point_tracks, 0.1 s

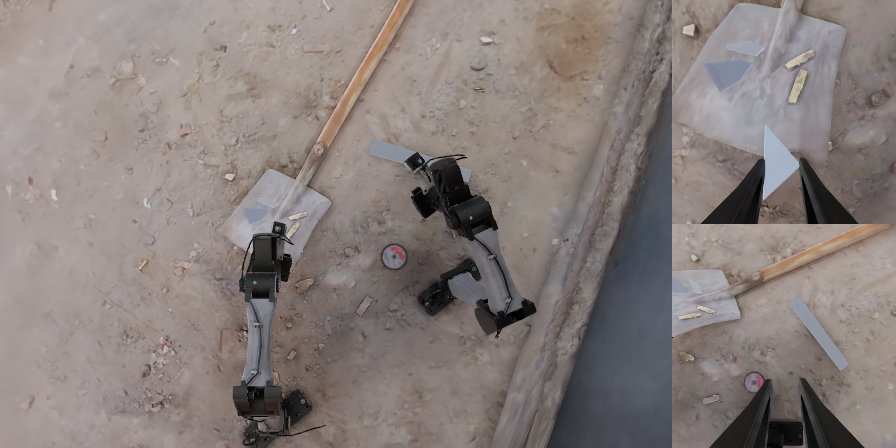R 208 -89 1233, -30 -27 91, 80 -60 8, 30. L -164 92 1341, 2 -18 98, 98 21 2, 37. Camera 1484, 0 -13 -99
0: (443.3, 199.0, 1.123)
1: (411.5, 194.0, 1.231)
2: (427.0, 182.3, 1.235)
10: (268.6, 270.0, 1.223)
11: (285.8, 260.0, 1.341)
12: (265.1, 255.5, 1.340)

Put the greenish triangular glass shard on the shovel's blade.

0: (443.3, 199.1, 1.123)
1: (411.3, 194.1, 1.231)
2: (427.2, 182.2, 1.235)
10: (264.2, 249.9, 1.235)
11: (276.4, 241.4, 1.355)
12: (261.4, 238.3, 1.352)
